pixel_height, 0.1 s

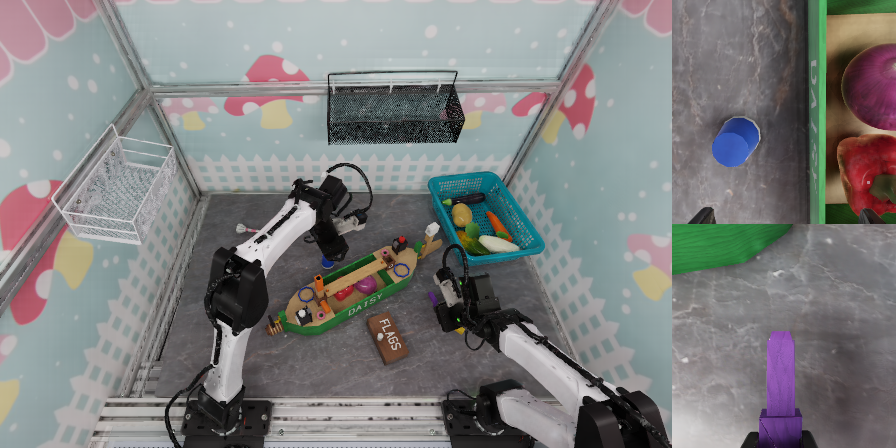R 282 821 365, -21 84 51, 94 3 35, 16. L -6 740 507, 23 97 13, 45 1 -89, 65. Camera 886, 0 78 63, 100 0 0

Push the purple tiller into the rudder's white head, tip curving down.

R438299091506512519484 L328249119500511500501
